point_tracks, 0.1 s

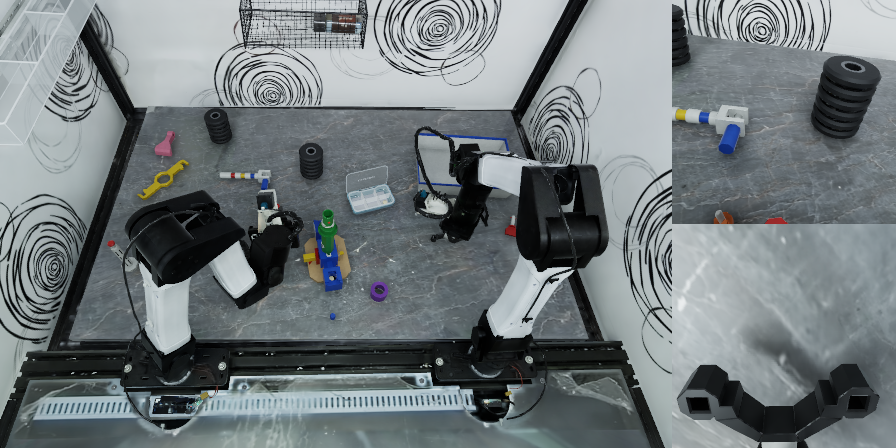R 280 31 966, -2 57 82, 53 -69 49, 13. L -134 -28 937, -1 -70 71, 100 -7 -5, 11. Camera 860, 3 -53 -85
0: (468.3, 206.4, 0.867)
1: (451.2, 242.0, 0.958)
2: (456.5, 232.3, 0.974)
10: (272.5, 250.8, 0.851)
11: (284.3, 211.3, 0.936)
12: (271.0, 212.3, 0.938)

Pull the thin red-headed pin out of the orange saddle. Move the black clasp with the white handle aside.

0: (465.1, 206.5, 0.866)
1: (448.3, 238.3, 0.962)
2: (452.5, 232.5, 0.971)
10: (271.6, 250.3, 0.843)
11: (281.1, 211.0, 0.929)
12: (272.5, 211.6, 0.930)
